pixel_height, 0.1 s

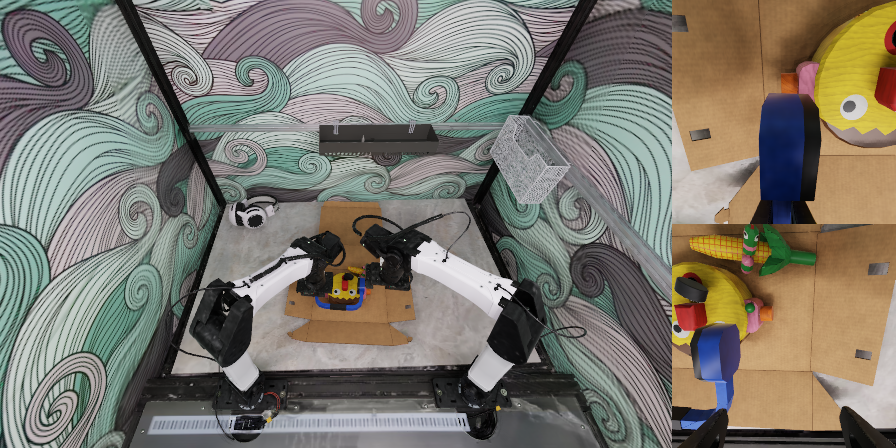R 132 733 381, -7 99 13, 100 8 -5, 73. L -66 782 381, 0 100 7, 100 1 -5, 10. Camera 890, -1 76 65, 100 1 0

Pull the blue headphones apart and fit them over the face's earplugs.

R383286156500500500501 L320290114505498500490
